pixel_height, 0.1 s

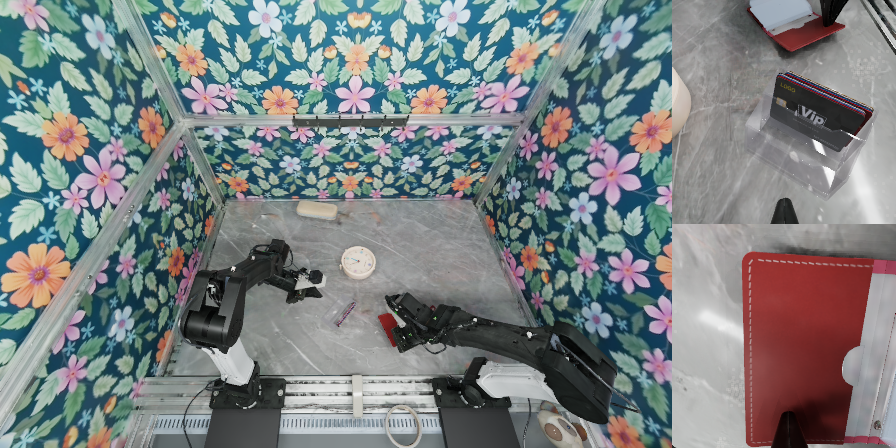R 189 882 248, -25 96 11, 89 18 41, 0. L -62 821 364, 79 60 -13, -16 0 -99, 0. Camera 911, 0 78 62, 100 0 0

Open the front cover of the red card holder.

R396332035510503503500 L314296093495510489500
